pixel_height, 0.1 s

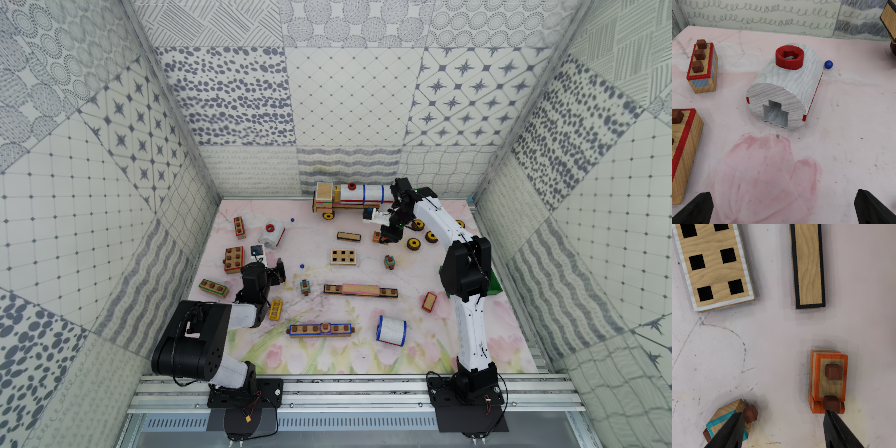R 172 790 588, -35 93 13, 24 -5 97, 49. L -237 817 485, -9 43 90, 99 -4 11, 87. Camera 894, 0 78 63, 100 0 0

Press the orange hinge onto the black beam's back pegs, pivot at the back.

R385232099499499509501 L266263077
